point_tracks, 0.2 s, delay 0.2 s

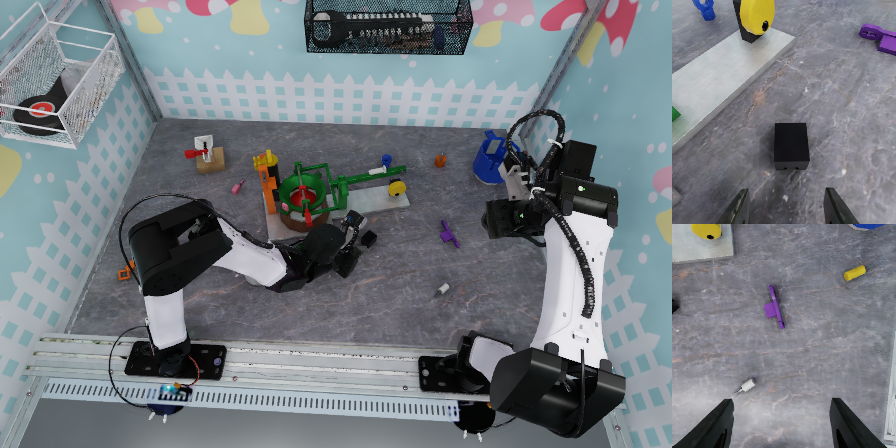R 319 -6 748, -6 8 100, 100 -7 7, 59. L 45 48 928, 58 -23 78, 73 57 -37, 44. Camera 845, 1 -56 -83
0: (536.5, 214.8, 0.629)
1: (480.9, 222.5, 0.745)
2: (520.1, 219.6, 0.751)
10: (324.7, 259.2, 0.834)
11: (364.8, 252.2, 0.916)
12: (344.7, 236.4, 0.940)

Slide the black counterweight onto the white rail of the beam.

0: (536.7, 214.9, 0.628)
1: (480.8, 222.8, 0.745)
2: (520.6, 219.9, 0.751)
10: (333.4, 257.4, 0.853)
11: (372.0, 250.5, 0.936)
12: (351.8, 234.9, 0.960)
